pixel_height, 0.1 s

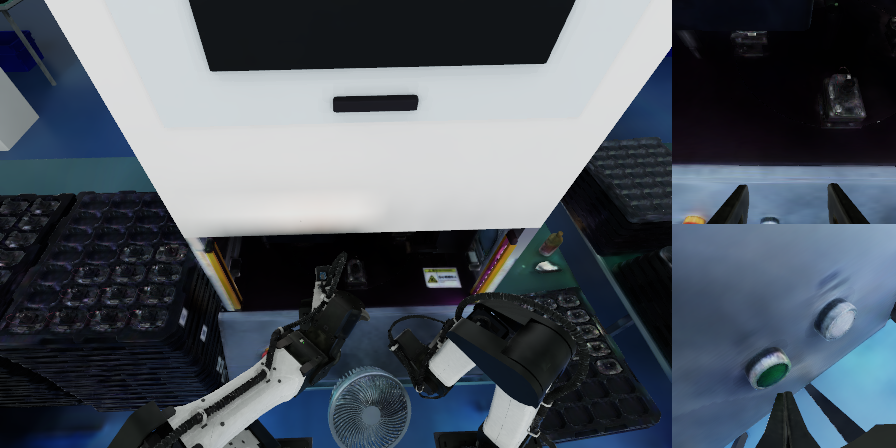R 243 894 291, 33 80 50, 84 0 -55, 0. L -31 699 348, -3 59 80, 100 0 3, 48. Camera 1045, -1 77 63, 100 1 0

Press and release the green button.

R431353137498498500500 L325302344499500501499
